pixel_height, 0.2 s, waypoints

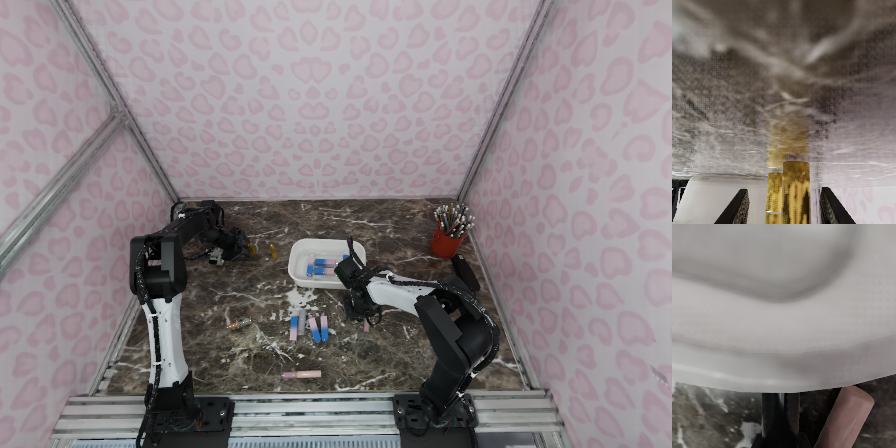R 74 868 375, -3 99 16, 98 0 20, 19. L -290 855 580, 61 79 8, -18 4 98, 45. Camera 885, 0 77 64, 100 -1 0

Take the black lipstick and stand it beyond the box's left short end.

R355307051500500500481 L240242095504500499501
